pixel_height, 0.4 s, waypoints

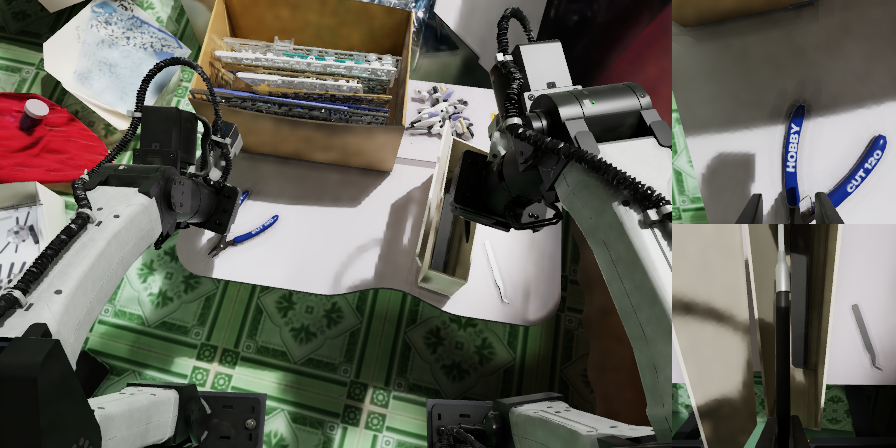R 156 557 204, -14 99 8, 95 16 -26, 7. L -189 668 259, 11 95 31, 94 1 -34, 29. Camera 729, -2 95 32, 100 2 0

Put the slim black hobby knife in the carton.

R470212175499500501493 L226202052503502498499
